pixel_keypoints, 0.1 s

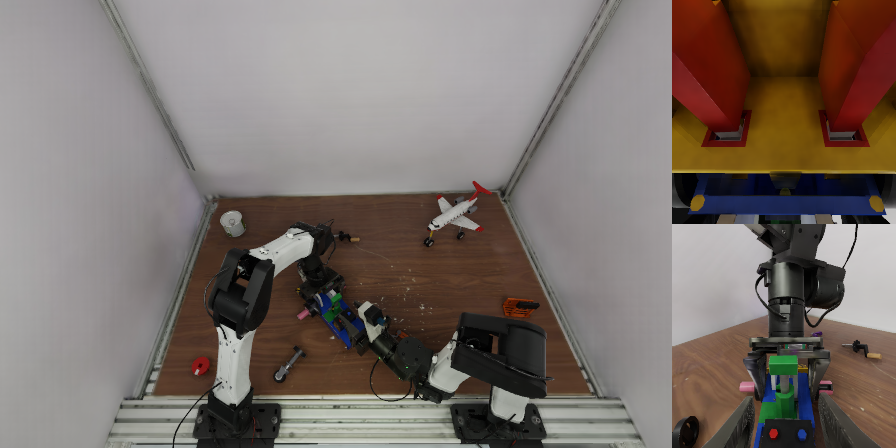R 36 222 784, -67 -54 50, 74 -52 43, 51. L -20 228 894, 32 83 45, 78 -50 38, 72. Camera 879, -4 -64 -77

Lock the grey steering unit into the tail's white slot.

R543687480497648497521624508 L476561497501595497480622498
